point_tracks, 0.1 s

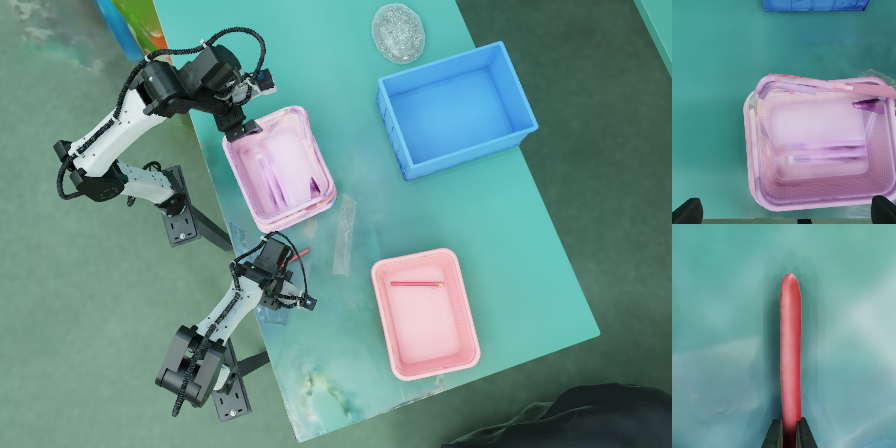R -134 172 1337, 22 25 94, -40 90 -15, 8. L -182 -242 1107, 47 -2 88, 33 93 -16, 94. Camera 1362, 0 -19 -98
0: (267.6, 284.2, 1.224)
1: (286.1, 286.0, 1.340)
2: (281.5, 296.1, 1.335)
10: (211.8, 98.5, 1.001)
11: (258.5, 133.9, 1.098)
12: (241.8, 85.7, 1.116)

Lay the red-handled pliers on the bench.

0: (268.0, 285.2, 1.222)
1: (285.4, 289.8, 1.336)
2: (282.1, 297.0, 1.333)
10: (211.8, 98.5, 1.001)
11: (258.5, 133.9, 1.098)
12: (241.8, 85.8, 1.116)
